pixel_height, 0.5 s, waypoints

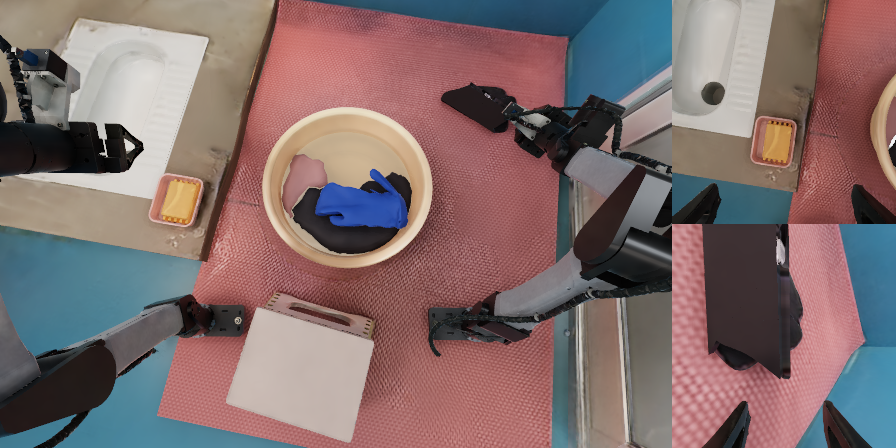R 468 667 419, 3 64 77, 47 -69 55, 54. L -362 420 226, 0 87 49, 100 1 -2, 93. Camera 746, -1 97 23, 100 1 0

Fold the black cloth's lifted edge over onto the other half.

R527119079515486494501 L106146326
